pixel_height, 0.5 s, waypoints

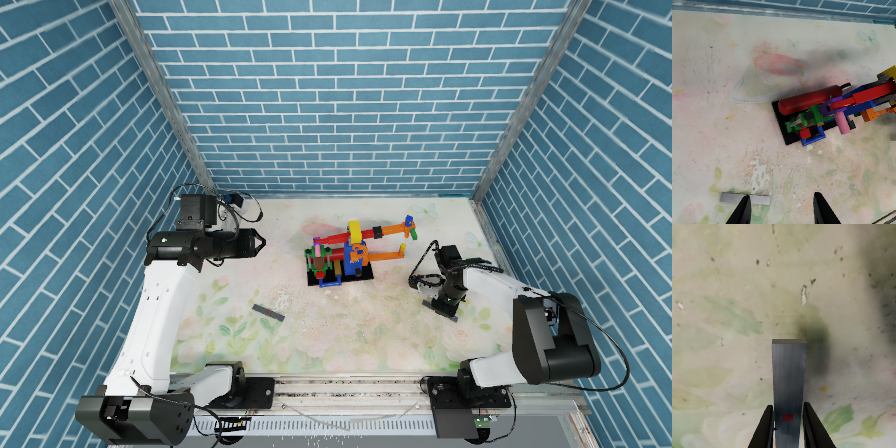R 315 823 344, 1 100 3, 54 -3 84, 17. L -209 565 413, 36 73 58, 93 -31 -19, 39. Camera 861, 0 77 64, 100 1 0

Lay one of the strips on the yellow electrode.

R423282100556481494483 L316239388461508436499
